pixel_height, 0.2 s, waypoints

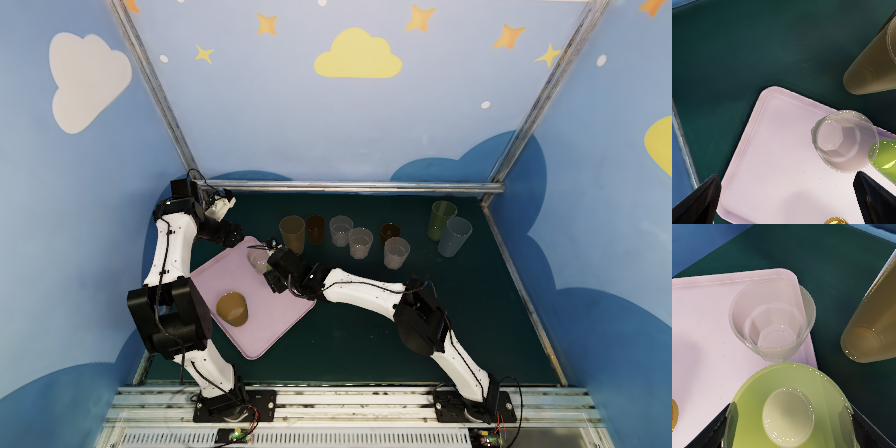R -160 776 459, -49 65 58, 77 0 64, 73. L -315 692 531, 16 87 47, 94 1 -35, 97. Camera 879, 1 77 64, 100 -2 0

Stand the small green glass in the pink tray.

R280271087501499501488 L226233187500500500501
